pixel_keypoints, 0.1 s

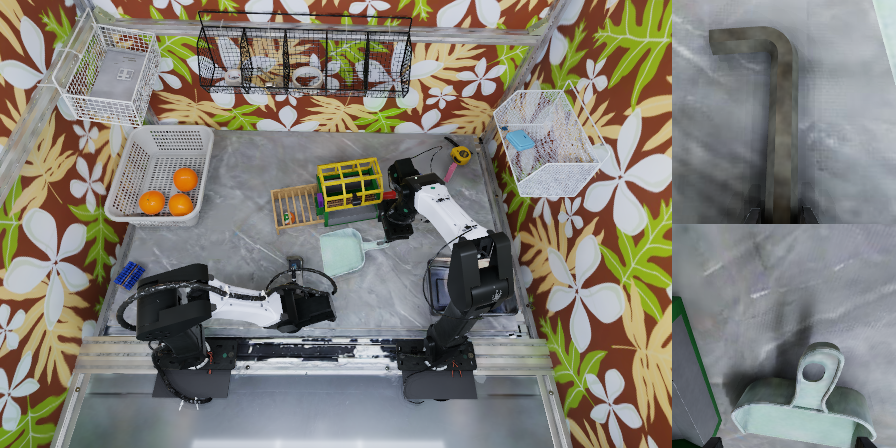R 134 17 1005, -26 41 88, 20 91 -36, 60. L -103 185 1003, -1 -18 98, 100 2 2, 16. Camera 981, 2 -49 -87

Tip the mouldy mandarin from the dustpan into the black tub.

R566483507543499501549533498 L459627498468600498460599498
